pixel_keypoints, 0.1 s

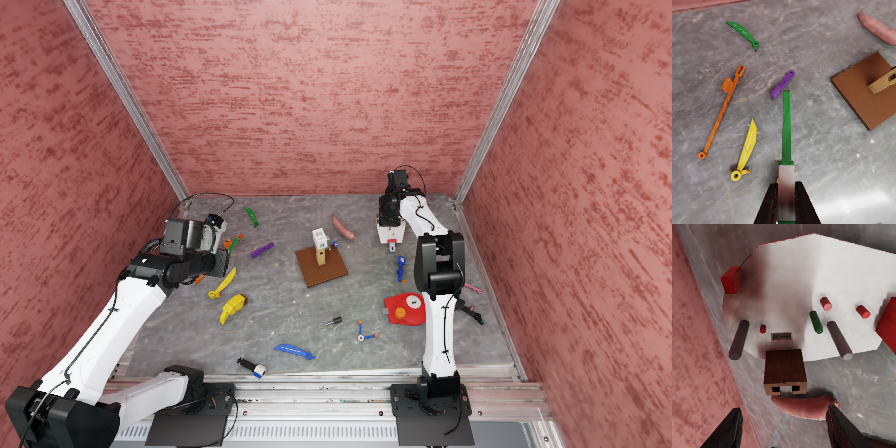R 169 -31 1036, -16 17 97, -1 99 -17, 52. L -304 93 779, 14 3 99, 98 16 -14, 9. Camera 889, 0 -64 -77

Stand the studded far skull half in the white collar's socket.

R554478518543477515544502517 L362558500392552501386550499
